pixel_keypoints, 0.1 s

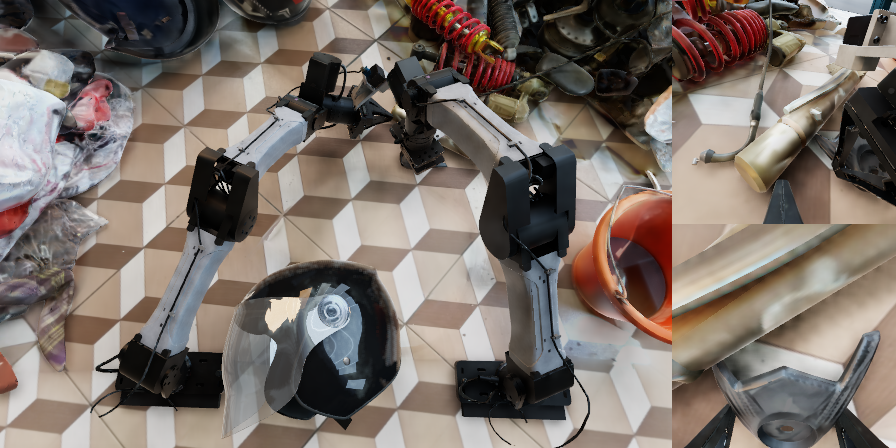R 174 -152 799, 12 22 97, 45 86 -25, 72. L 116 -242 809, 93 3 37, 15 88 -44, 0. Camera 725, -1 -32 -95

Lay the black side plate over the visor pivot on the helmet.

R584374492570390493589436490 L503330501553347501551337501
